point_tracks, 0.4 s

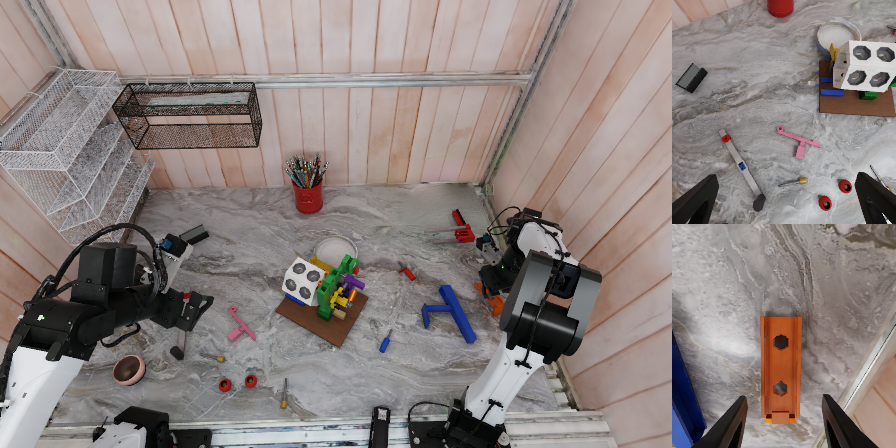R 403 168 900, 2 62 79, 96 -22 15, 53. L -289 131 694, 30 1 95, 89 34 -29, 99. Camera 858, -1 -63 -77
0: (513.8, 265.9, 0.806)
1: (483.0, 294.5, 0.895)
2: (509.1, 287.3, 0.906)
10: (134.9, 304.3, 0.580)
11: (211.3, 303.9, 0.677)
12: (163.5, 279.5, 0.711)

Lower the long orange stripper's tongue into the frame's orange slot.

0: (510.3, 271.0, 0.823)
1: (480.1, 298.5, 0.912)
2: (505.9, 291.6, 0.923)
10: (134.9, 304.3, 0.579)
11: (211.3, 303.9, 0.677)
12: (163.5, 279.4, 0.711)
